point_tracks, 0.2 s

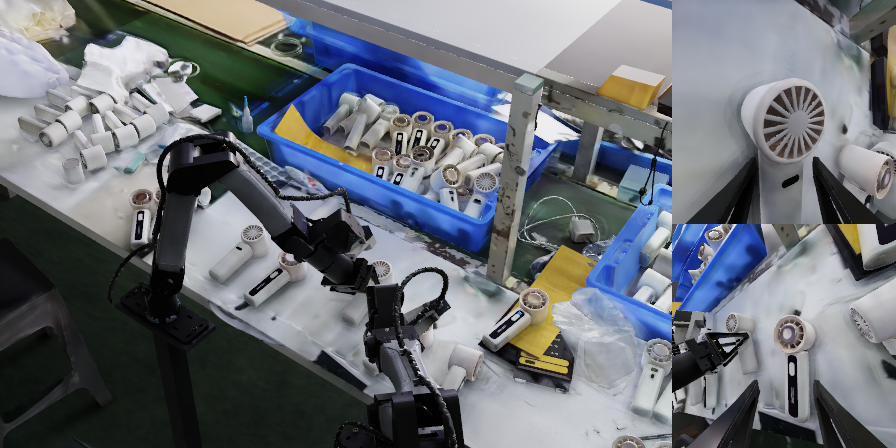R 123 207 1658, 21 3 98, 57 81 -15, 57. L 68 142 1833, 63 51 59, 70 -3 -71, 57. Camera 1313, 0 -77 -64
0: (391.7, 339.2, 1.540)
1: (389.1, 316.4, 1.663)
2: (412.6, 350.1, 1.652)
10: (332.3, 263.8, 1.762)
11: (381.7, 291.8, 1.805)
12: (355.2, 291.0, 1.860)

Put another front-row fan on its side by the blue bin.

0: (391.6, 339.3, 1.540)
1: (389.1, 316.4, 1.663)
2: (412.5, 350.0, 1.652)
10: (332.4, 263.8, 1.762)
11: (381.9, 291.8, 1.805)
12: (355.1, 290.9, 1.861)
